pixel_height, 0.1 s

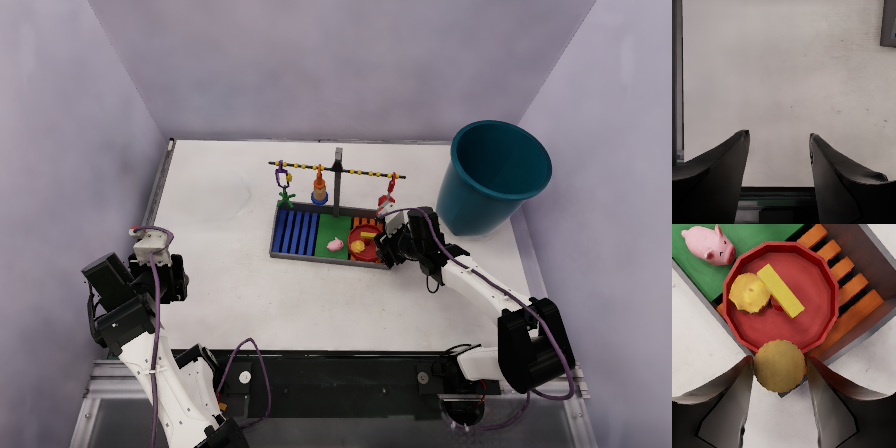R 152 898 437, -53 66 54, 71 0 70, 42. L -346 784 302, 0 65 76, 100 0 0, 47. Camera 987, 2 87 49, 100 -2 0

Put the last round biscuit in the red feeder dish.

R384248088500500500458 L173278204500500500499
